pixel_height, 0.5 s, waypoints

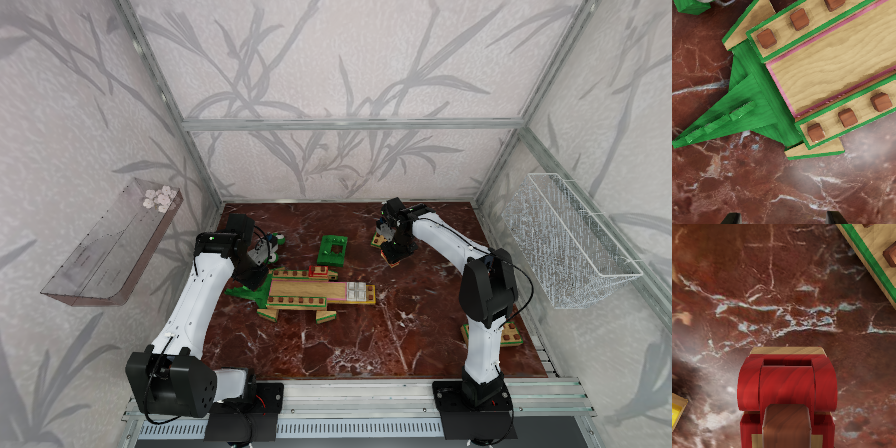R 187 779 499, -5 99 12, 89 -1 46, 31. L -231 692 377, 3 97 23, 86 9 -50, 37. Camera 886, -1 77 64, 100 1 0

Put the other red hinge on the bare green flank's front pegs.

R350280127501417503469 L239278192515431486499
